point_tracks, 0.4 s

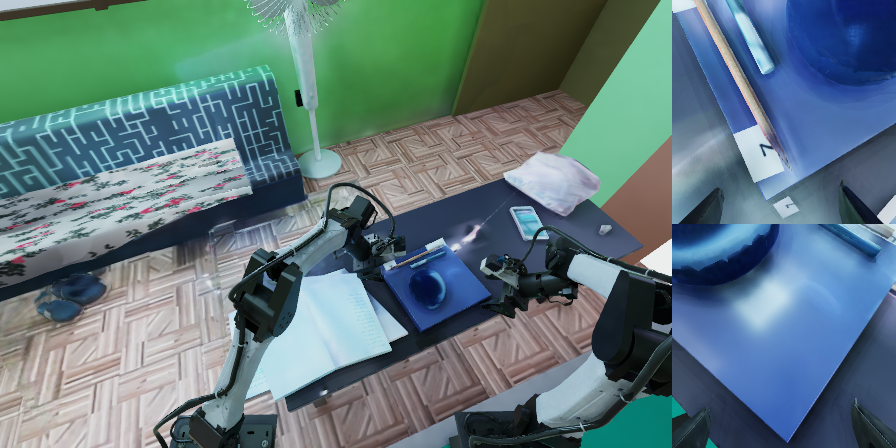R 402 177 818, -55 28 78, 44 -70 56, 89. L 124 120 872, 58 53 61, -6 78 -63, 71. Camera 802, -3 -62 -79
0: (536.6, 285.5, 0.724)
1: (484.8, 308.8, 0.787)
2: (491.6, 274.6, 0.848)
10: (356.9, 245.8, 0.798)
11: (380.6, 281.3, 0.843)
12: (379.6, 253.2, 0.900)

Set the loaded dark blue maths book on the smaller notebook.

0: (532.0, 286.2, 0.744)
1: (483.3, 311.6, 0.803)
2: (486.5, 276.5, 0.866)
10: (356.9, 249.4, 0.811)
11: (380.0, 284.5, 0.855)
12: (379.0, 256.6, 0.913)
